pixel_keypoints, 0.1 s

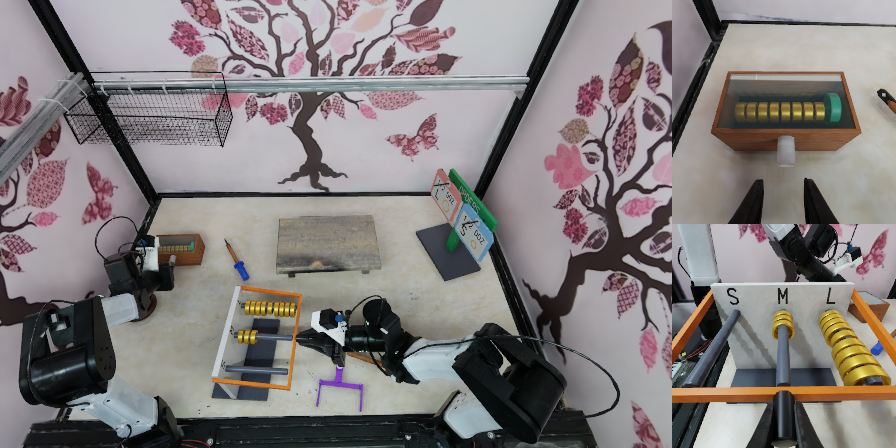R -69 256 765, -98 7 17, 6 -76 65, 15. L -476 119 961, -4 -26 96, 100 -3 4, 29. Camera 889, 0 -64 -77

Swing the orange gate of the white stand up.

R523670497469683503471665498 L309591500341563500320564500
